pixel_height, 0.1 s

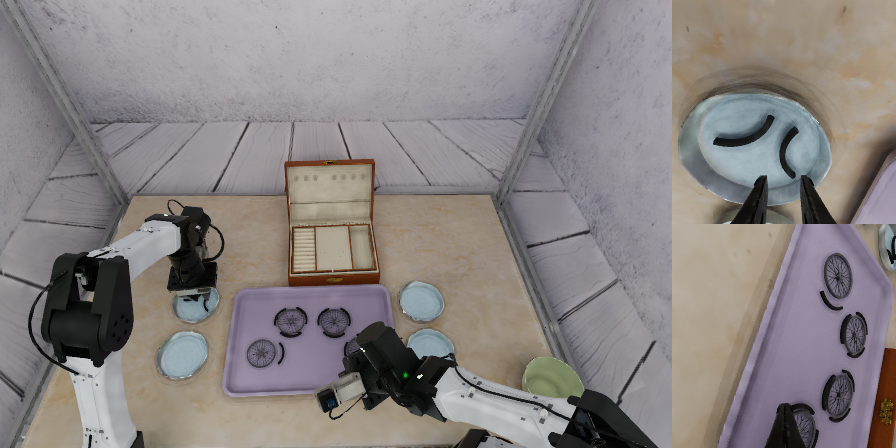R 24 806 300, -56 77 31, -34 -56 76, 0. L -314 828 494, -1 100 -1, 99 1 13, 24. Camera 869, 1 75 66, 100 -1 0

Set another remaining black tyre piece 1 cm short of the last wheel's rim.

R344374063500500500500 L203296034501501498501
